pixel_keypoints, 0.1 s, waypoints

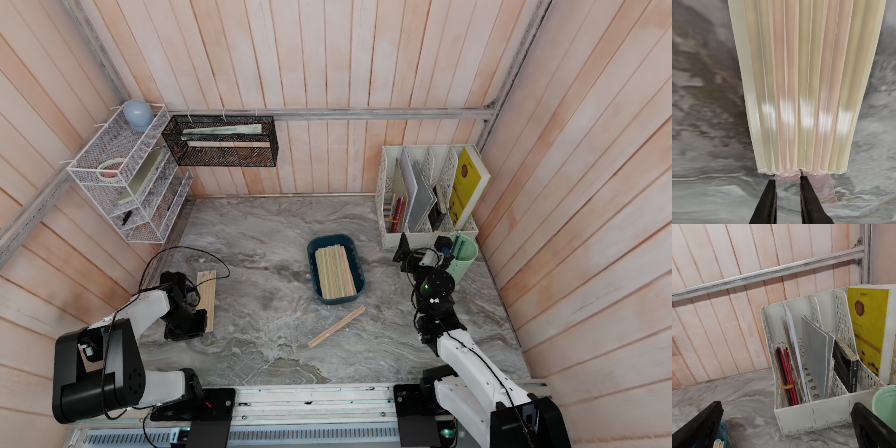R 224 42 775, 6 -80 60, 98 18 13, 91. L -408 325 857, 0 64 77, 98 -16 12, 17. Camera 885, 0 -63 -77

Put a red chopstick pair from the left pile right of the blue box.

R589585500 L347625525368647522359650523
